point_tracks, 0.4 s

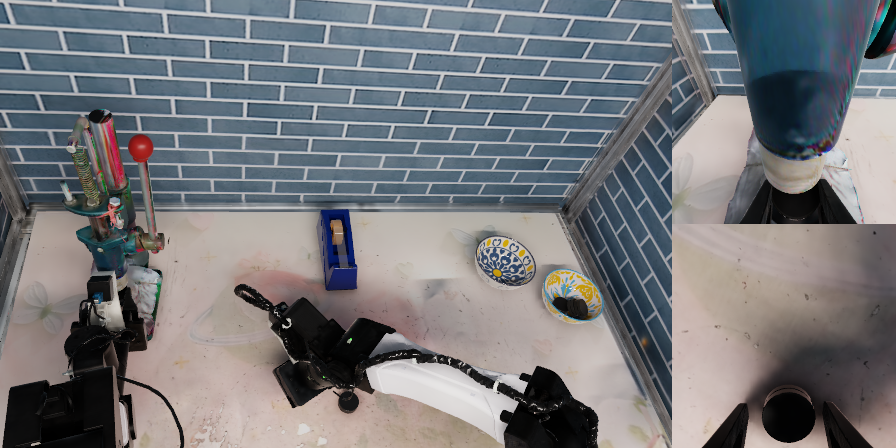R -62 253 919, -35 35 87, 78 -40 48, 55. L -358 119 902, -18 -65 74, 98 -3 21, 33. Camera 888, 14 -62 -77
0: (322.8, 367.6, 0.814)
1: (280.3, 388.6, 0.901)
2: (316.9, 364.6, 0.937)
10: (107.2, 357.7, 0.813)
11: (133.7, 296.0, 0.907)
12: (99.3, 298.0, 0.896)

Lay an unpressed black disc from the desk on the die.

0: (322.4, 367.4, 0.814)
1: (279.7, 388.0, 0.901)
2: (316.4, 364.0, 0.937)
10: (107.6, 353.3, 0.821)
11: (129.5, 293.7, 0.916)
12: (103.9, 295.2, 0.907)
